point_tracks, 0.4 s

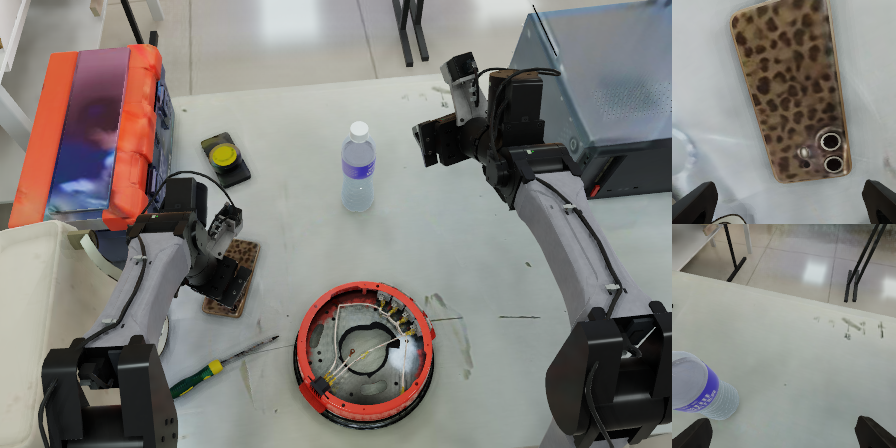R 171 -161 811, -30 -39 87, 93 -34 17, 91. L -210 97 874, 1 34 94, 92 37 -14, 91. Camera 877, -2 -49 -87
0: (486.1, 141.6, 0.707)
1: (412.4, 133.1, 0.802)
2: (474.9, 111.8, 0.821)
10: (193.6, 262.2, 0.761)
11: (241.7, 293.6, 0.866)
12: (183.8, 268.6, 0.882)

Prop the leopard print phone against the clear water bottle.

0: (487.4, 138.7, 0.704)
1: (412.7, 132.0, 0.799)
2: (475.7, 110.7, 0.819)
10: (205.7, 237.4, 0.787)
11: (253.8, 268.1, 0.893)
12: (192.5, 255.7, 0.903)
